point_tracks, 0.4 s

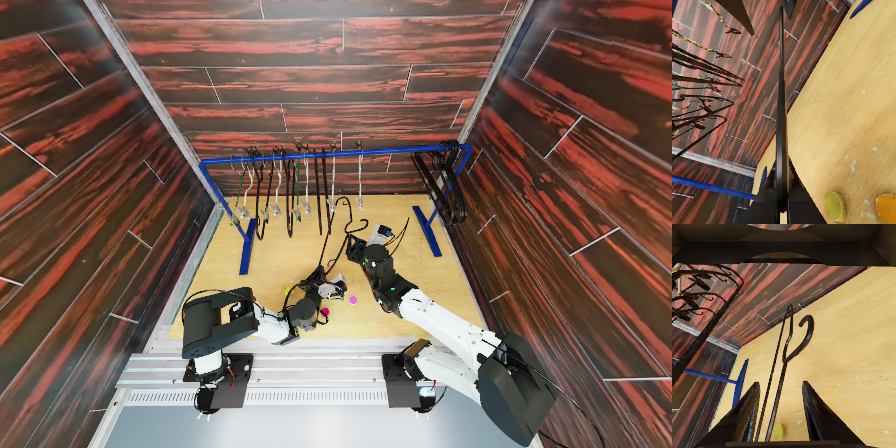R 68 54 702, -27 -54 79, 78 36 52, 45. L -55 157 723, 17 -76 63, 50 61 61, 4. Camera 796, 0 -62 -79
0: (370.3, 264.4, 0.606)
1: (348.9, 236.6, 0.685)
2: (362.8, 242.8, 0.718)
10: (312.1, 302.8, 0.648)
11: (322.1, 270.2, 0.730)
12: (318.4, 267.0, 0.716)

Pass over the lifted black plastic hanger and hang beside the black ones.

0: (367.2, 261.6, 0.625)
1: (350.2, 230.9, 0.696)
2: (359.8, 240.6, 0.736)
10: (312.1, 302.8, 0.648)
11: (321.8, 270.0, 0.729)
12: (318.7, 267.3, 0.717)
